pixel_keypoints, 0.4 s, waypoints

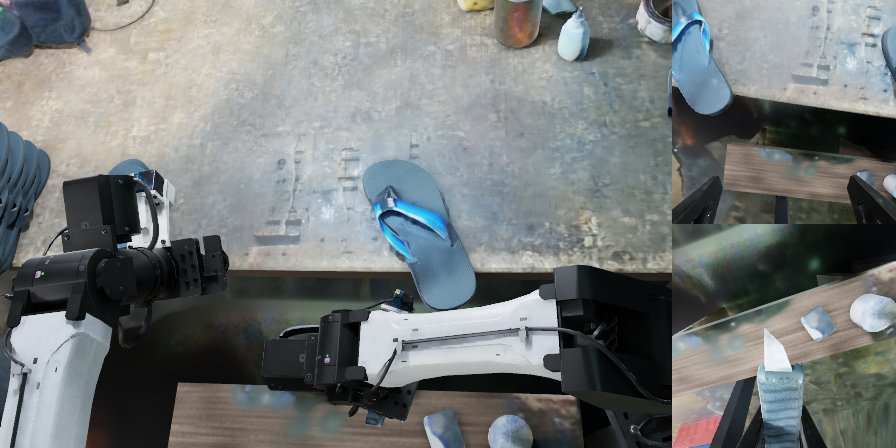R 63 223 787, 22 40 89, 91 25 -33, 23. L -187 55 751, 17 1 98, 97 -15 -17, 91. Camera 1031, -20 -40 -90

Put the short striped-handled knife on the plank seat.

R529785647534797623546802635 L301575491389552495304576492
